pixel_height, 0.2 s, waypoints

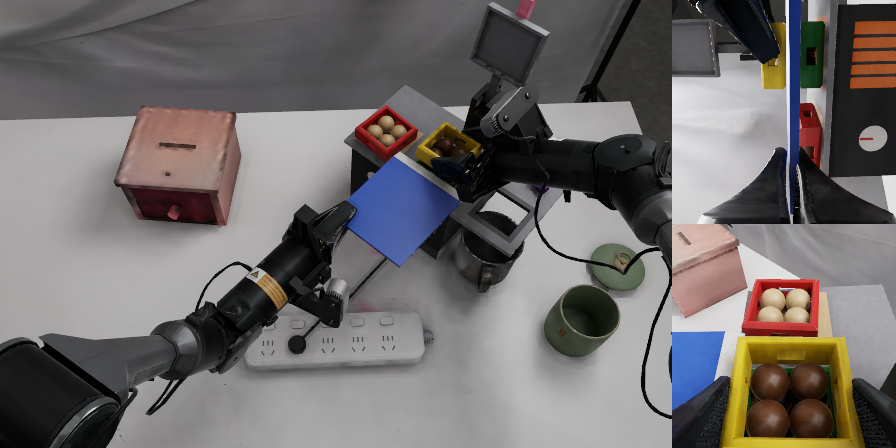R 157 643 491, -67 53 53, 66 8 75, 63. L 10 658 400, 66 3 75, -2 100 -2, 4. Camera 847, 0 86 51, 100 0 0

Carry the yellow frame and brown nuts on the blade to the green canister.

R456151205500500501490 L347216185499500500496
